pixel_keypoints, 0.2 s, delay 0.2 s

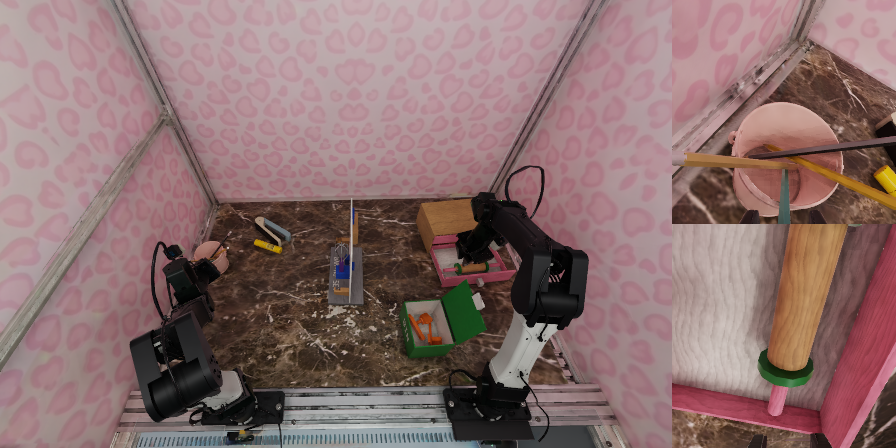R 400 112 907, -4 60 80, 29 77 -56, 23. L -406 120 875, -30 -36 88, 82 -57 5, 26. Camera 873, -2 -64 -77

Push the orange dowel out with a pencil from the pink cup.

R636525469611540477618552494 L362590499371553499361563499
